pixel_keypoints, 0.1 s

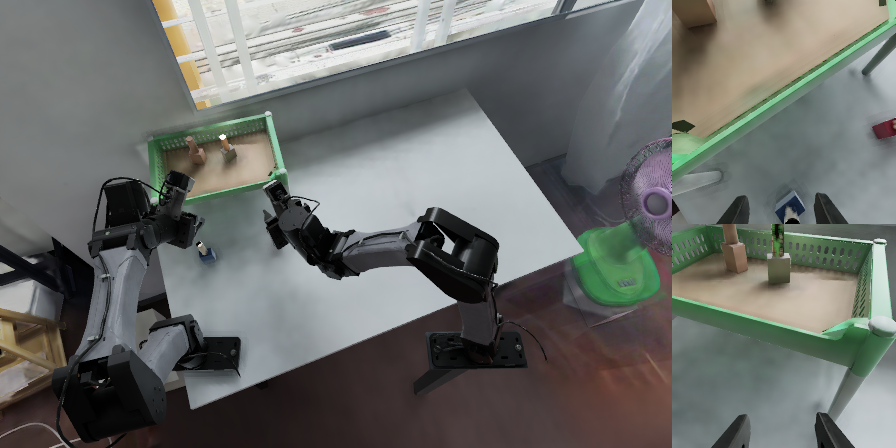R -140 -35 931, -55 -49 67, 80 -53 27, 42. L -318 -10 895, 23 -20 95, 94 29 -17, 42. Camera 937, -1 -47 -88

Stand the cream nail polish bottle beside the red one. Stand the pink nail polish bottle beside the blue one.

R455496489417470487442446490 L315477476364470482335461481
